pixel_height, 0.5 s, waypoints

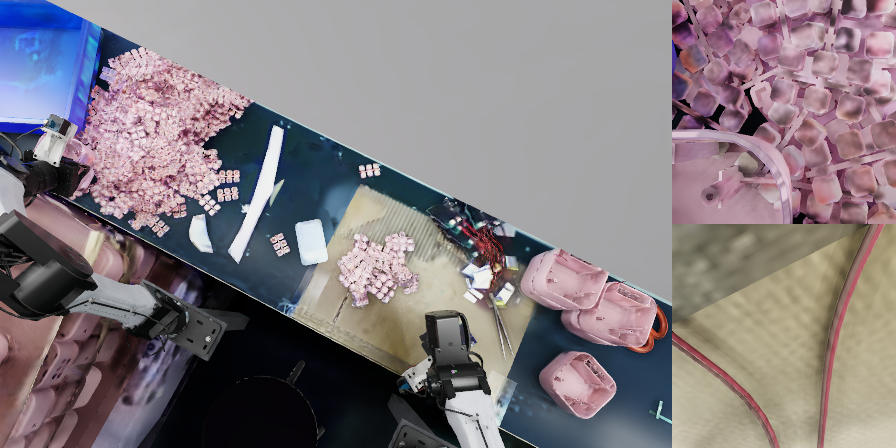R 239 996 -51, 29 94 17, -53 1 85, 76. L -545 942 322, 12 87 48, 93 6 -36, 35. Camera 1014, 0 98 21, 100 0 0

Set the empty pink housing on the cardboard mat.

R452345018503500500499 L077167070500500500499
